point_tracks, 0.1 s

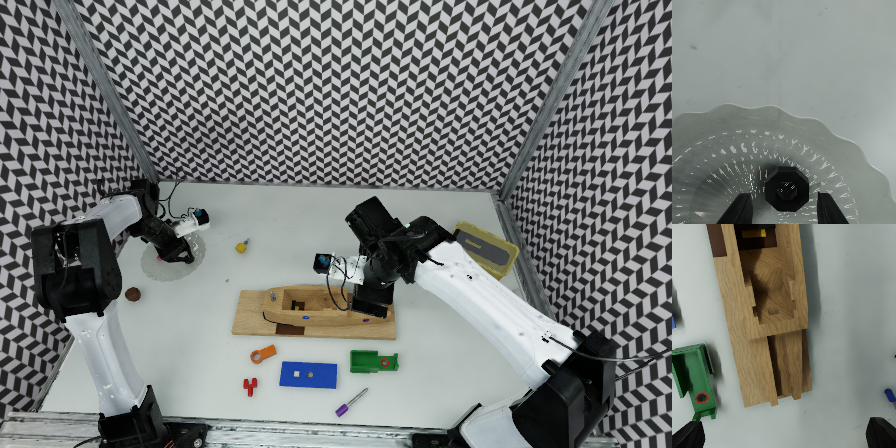R 57 124 709, -21 40 89, 16 -89 44, 91. L -407 78 953, 19 48 85, 60 63 -49, 37. Camera 817, 1 -65 -76
0: (383.6, 268.5, 0.602)
1: (360.5, 313.2, 0.685)
2: (367.7, 260.0, 0.733)
10: (157.3, 232.2, 0.851)
11: (189.4, 260.0, 0.939)
12: (181.0, 245.7, 0.967)

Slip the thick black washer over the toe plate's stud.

0: (383.8, 268.5, 0.602)
1: (360.5, 313.4, 0.685)
2: (367.7, 260.0, 0.734)
10: (159.9, 235.3, 0.862)
11: (191.2, 263.4, 0.949)
12: (183.0, 249.3, 0.978)
